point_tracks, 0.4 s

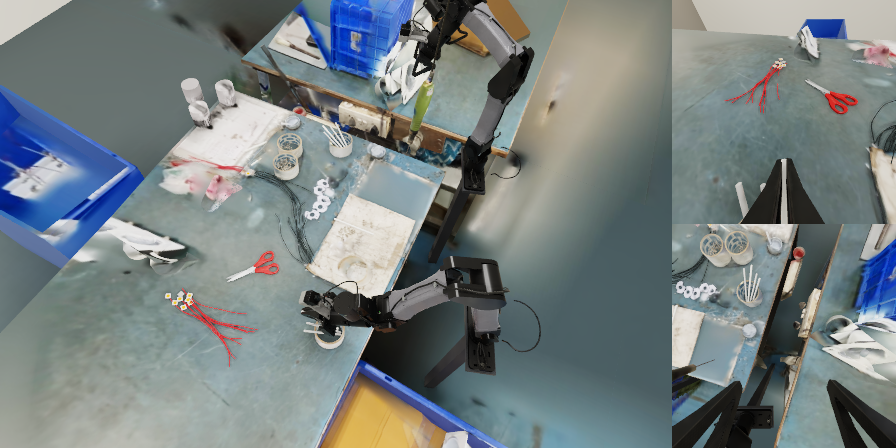R 265 -532 1333, -45 41 79, 17 -83 53, 92. L -83 243 1106, -87 6 50, 23 -83 50, 5. Camera 1161, 0 -52 -85
0: (439.7, 35.2, 1.238)
1: (414.8, 74.2, 1.303)
2: (417.1, 53.5, 1.363)
10: (344.2, 314.6, 1.046)
11: (307.2, 307.9, 1.112)
12: (304.7, 316.6, 1.100)

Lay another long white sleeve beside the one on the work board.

0: (439.8, 35.2, 1.238)
1: (414.8, 74.2, 1.303)
2: (417.1, 53.5, 1.362)
10: (337.6, 289.9, 0.991)
11: (300.4, 285.5, 1.061)
12: (298.1, 292.5, 1.051)
